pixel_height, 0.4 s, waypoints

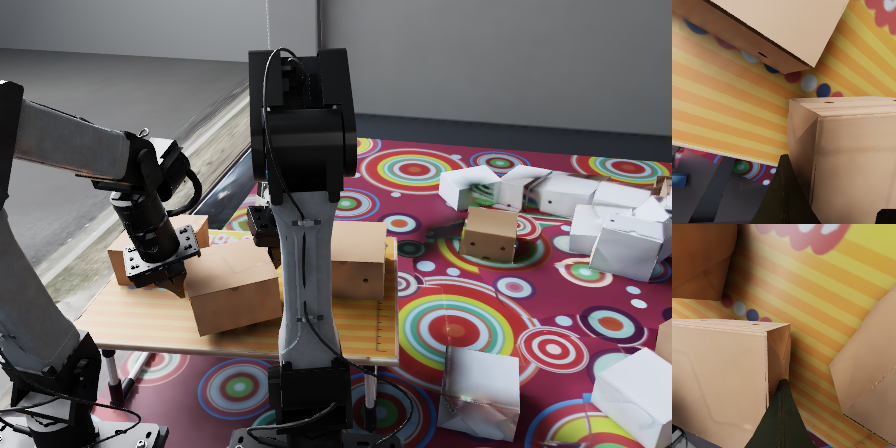R -98 502 741, -26 96 8, 91 21 36, 0. L -235 518 692, 15 97 20, 92 -21 33, 0. Camera 579, 0 50 86, 100 0 0

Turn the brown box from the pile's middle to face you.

R276265075497539505500 L196264076505542490500
